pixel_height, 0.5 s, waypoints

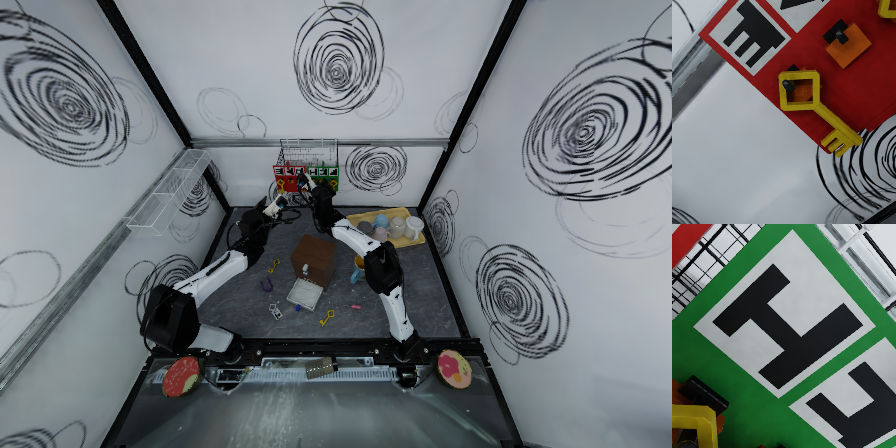R -53 560 698, -2 1 100, 71 -71 2, 26. L -255 564 581, 0 3 100, 69 72 -2, 46. Camera 892, 1 77 64, 100 -1 0

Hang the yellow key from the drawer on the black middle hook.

R323183331500500500520 L270202328500500500501
